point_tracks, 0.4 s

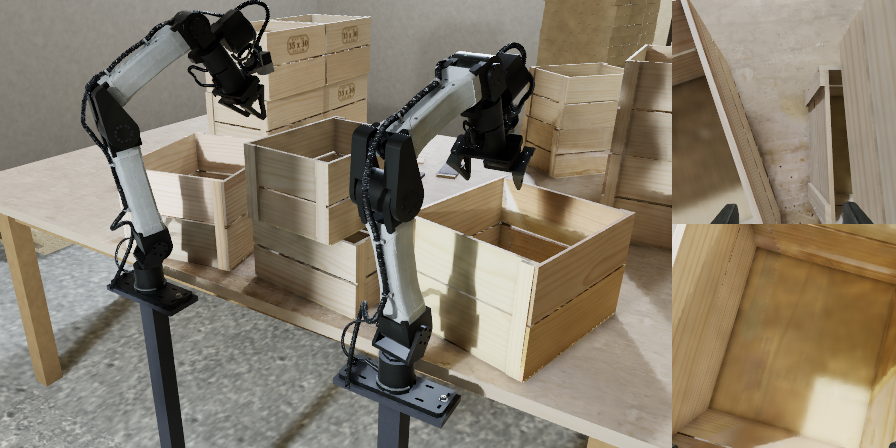R 290 -84 1134, 27 63 73, 84 21 -50, 94. L -186 -252 1393, 41 58 71, 75 23 -62, 49. Camera 687, 0 -92 -40
0: (486.9, 130.5, 1.047)
1: (463.8, 173.2, 1.163)
2: (523.6, 183.8, 1.106)
10: (226.0, 73.2, 1.308)
11: (264.4, 114.8, 1.371)
12: (244.2, 111.3, 1.414)

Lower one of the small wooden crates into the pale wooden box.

10: (241.6, 67.5, 1.260)
11: (282.9, 107.1, 1.328)
12: (260.8, 104.6, 1.369)
